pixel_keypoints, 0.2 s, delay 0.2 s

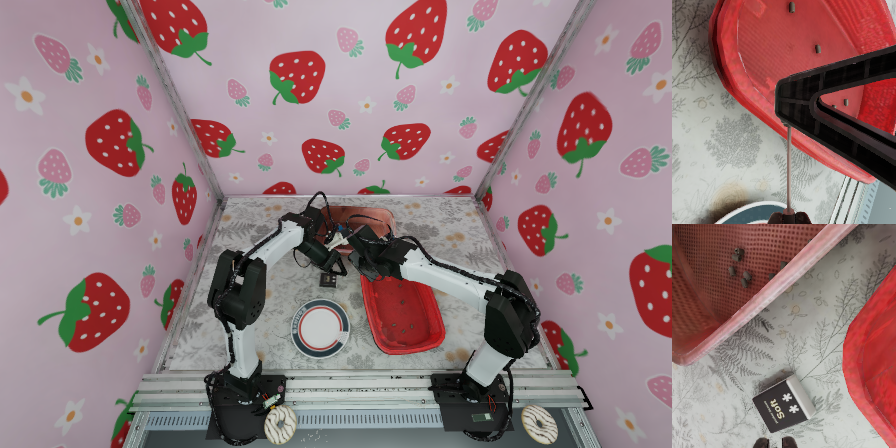R 70 119 855, -23 13 96, 65 75 6, 6. L 21 150 841, 71 61 35, 44 1 -90, 4. Camera 878, 0 -63 -77

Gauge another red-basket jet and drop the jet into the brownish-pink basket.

R547519564533523557537529555 L476541498506575498503574488
